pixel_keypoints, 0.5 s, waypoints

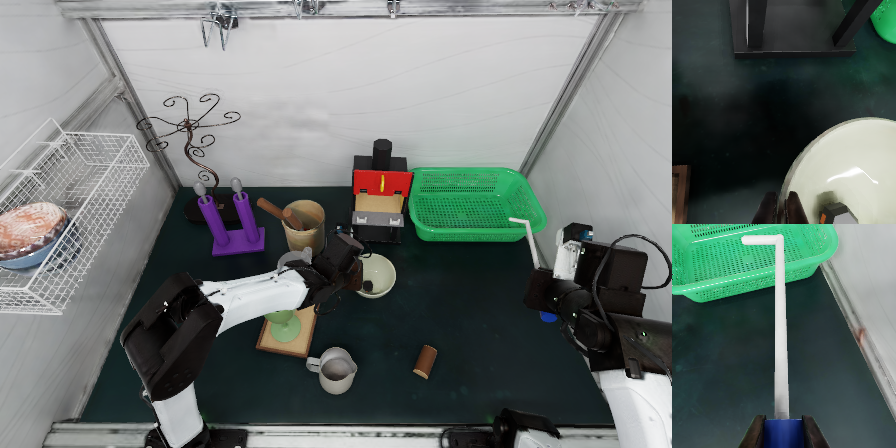R 381 106 606, 21 -10 97, 96 20 -19, 22. L 36 113 822, 33 -1 94, 94 5 -33, 6. Camera 792, -1 -65 -76

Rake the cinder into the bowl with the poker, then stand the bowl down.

R739614502699579498711582505 L502600447533611428527603432
